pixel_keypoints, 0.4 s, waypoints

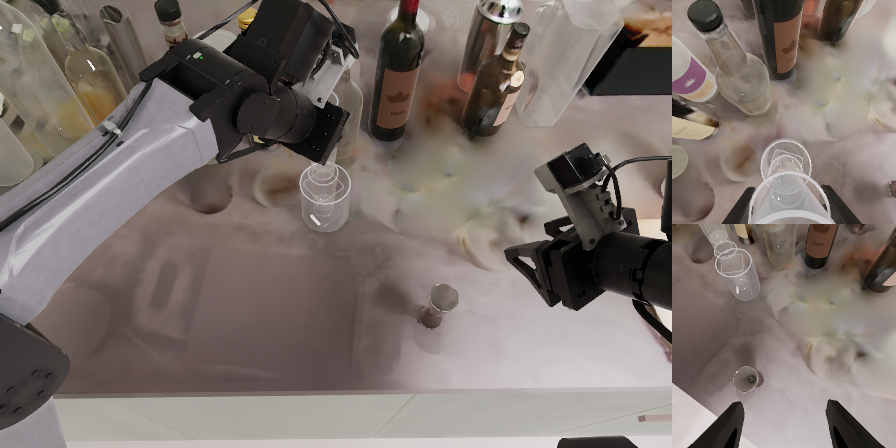R 226 20 535, -39 -16 91, 85 -45 28, 61. L -18 -124 612, 33 -7 94, 83 49 -25, 46. Camera 702, 3 -50 -87

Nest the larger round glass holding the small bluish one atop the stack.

R799566500669553498724503501 L450345532494372536482362517
